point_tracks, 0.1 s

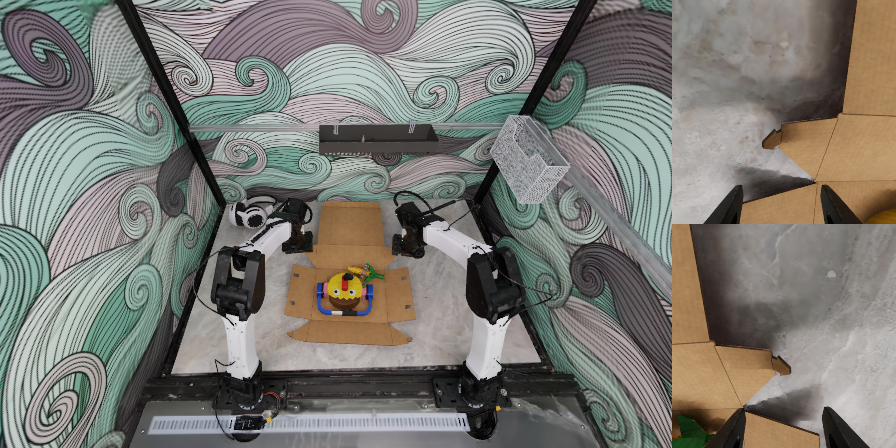R 237 103 976, -4 39 92, 99 13 -2, 50. L -122 92 988, 11 40 91, 99 -9 -8, 50. Camera 890, -1 -65 -76
0: (411.8, 241.6, 0.866)
1: (392.3, 251.3, 0.977)
2: (411.7, 254.0, 0.975)
10: (294.3, 237.8, 0.879)
11: (312.0, 248.6, 0.985)
12: (293.1, 250.2, 0.991)

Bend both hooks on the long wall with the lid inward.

0: (411.1, 239.4, 0.866)
1: (390.6, 247.9, 0.978)
2: (409.9, 250.7, 0.979)
10: (293.2, 236.4, 0.881)
11: (311.3, 246.4, 0.989)
12: (292.4, 248.1, 0.995)
